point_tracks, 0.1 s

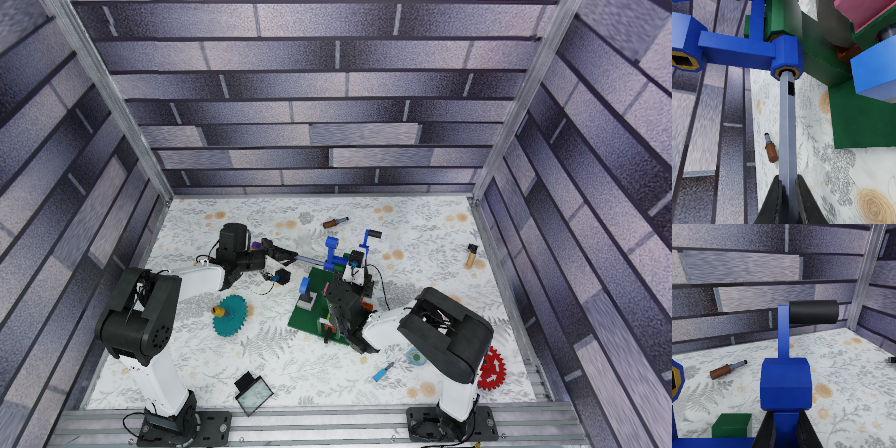R 68 96 868, 30 -70 65, 95 23 -20, 14. L -124 93 930, 84 -4 54, -17 93 34, 12. Camera 903, 0 -63 -78
0: (349.0, 298.2, 0.791)
1: (355.3, 258.5, 0.871)
2: (367.7, 261.7, 0.865)
10: (251.4, 260.7, 0.865)
11: (291.9, 261.5, 0.935)
12: (293.3, 251.6, 0.925)

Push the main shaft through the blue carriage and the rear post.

0: (349.3, 298.0, 0.788)
1: (358.3, 258.8, 0.867)
2: (365.5, 260.7, 0.863)
10: (251.3, 259.6, 0.864)
11: (292.1, 258.3, 0.932)
12: (293.0, 252.0, 0.925)
